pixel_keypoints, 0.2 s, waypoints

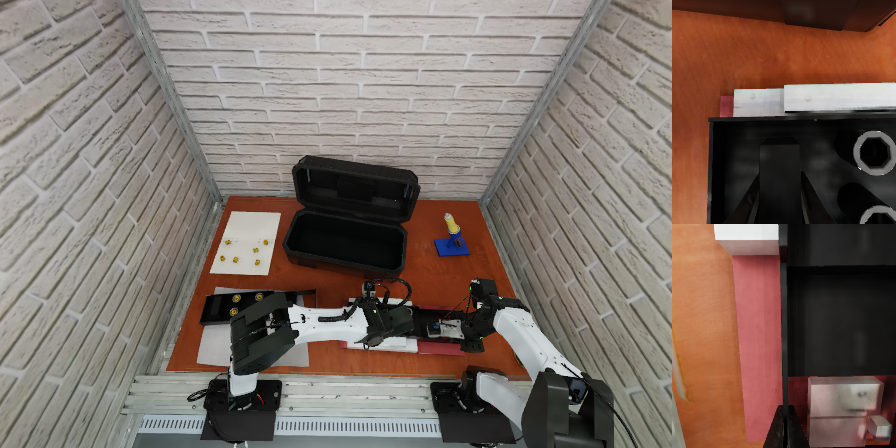R 343 343 827, -22 60 77, 5 -78 62, 3. L 85 282 839, 1 13 99, 100 6 -1, 23. Camera 895, 1 -63 -78

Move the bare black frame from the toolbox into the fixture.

R639653505616677506615670500 L533652509531641507525641507
